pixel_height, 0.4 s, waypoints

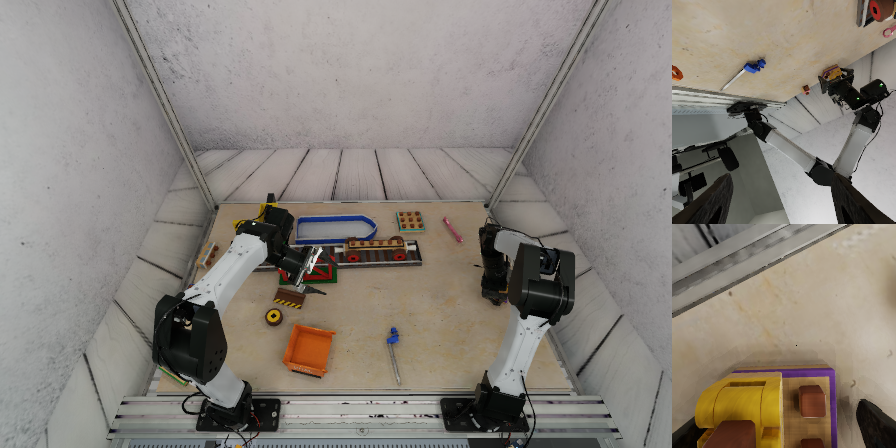R 514 862 462, 39 90 -18, -42 0 -91, 92. L -25 657 389, 83 55 -14, 40 -41 82, 72. Camera 880, -1 75 66, 100 1 0

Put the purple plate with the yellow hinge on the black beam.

R498291017500499500497 L329279223500500500501
